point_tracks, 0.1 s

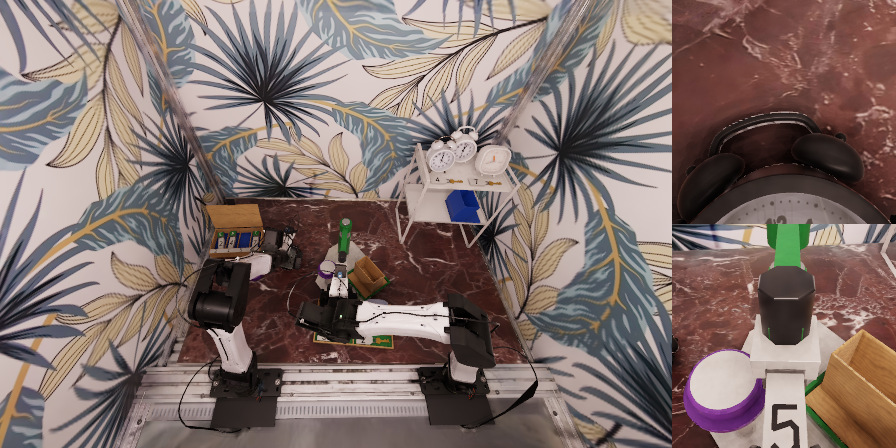R 13 178 769, 7 -44 90, 100 8 -3, 20. L -186 125 995, 15 6 99, 96 23 -17, 90. Camera 887, 3 -62 -79
0: (337.8, 311.7, 0.662)
1: (333.7, 281.6, 0.770)
2: (346.7, 282.8, 0.769)
10: (277.4, 257.7, 0.877)
11: (302.1, 259.1, 0.986)
12: (276.3, 252.1, 1.004)

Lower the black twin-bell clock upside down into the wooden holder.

0: (337.9, 311.7, 0.662)
1: (336.1, 281.8, 0.770)
2: (344.4, 282.6, 0.769)
10: (279.1, 251.7, 0.877)
11: (301.6, 260.3, 0.983)
12: (275.5, 253.2, 1.001)
